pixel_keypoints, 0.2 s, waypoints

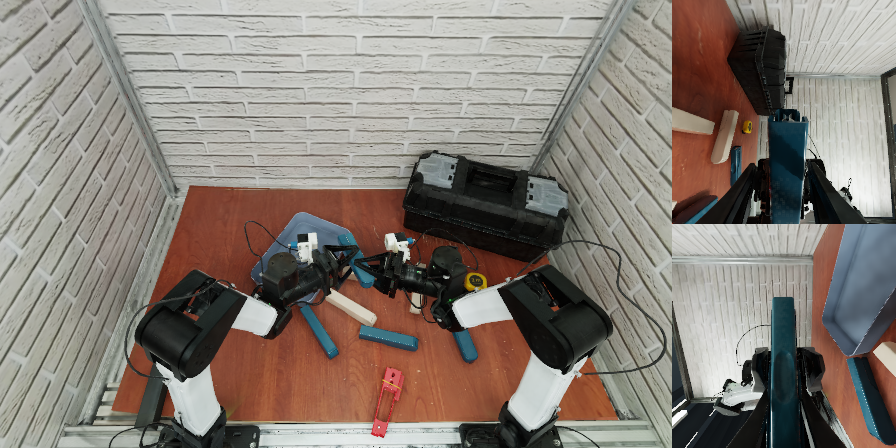R 54 96 824, -96 -20 17, 0 65 76, 25. L 37 76 843, 84 -39 37, 2 -66 -75, 52. Camera 877, 1 -64 -77

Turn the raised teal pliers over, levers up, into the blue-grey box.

R585580502532560512531568489 L461594487510544484507574491
